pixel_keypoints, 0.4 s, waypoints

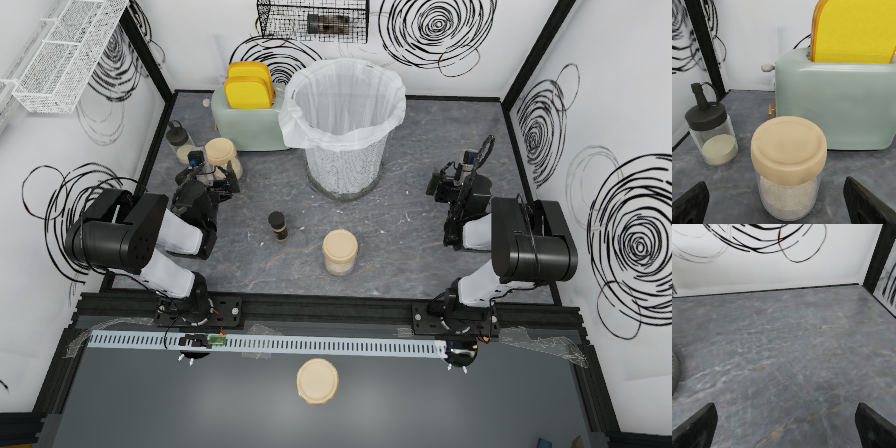R 308 -134 931, 6 -69 72, 99 10 2, 93. L -321 -147 904, -11 -80 59, 99 -9 7, 93. Camera 863, 1 -47 -88

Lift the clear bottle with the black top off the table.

L344466463379411463334412470
